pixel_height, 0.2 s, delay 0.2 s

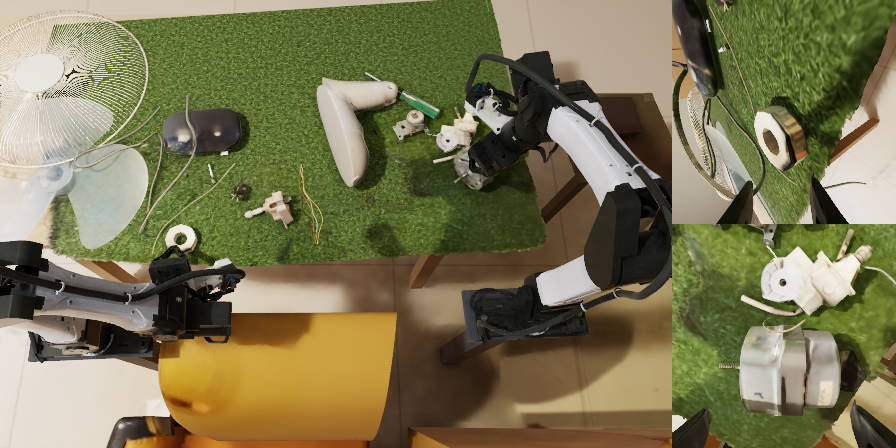R 299 927 475, -15 97 17, 79 2 62, 91. L -291 994 287, -16 61 77, 7 79 -61, 36. Camera 1036, 1 94 34, 100 -1 0

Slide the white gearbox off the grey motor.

R493149113502501500501 L182260047500500495501
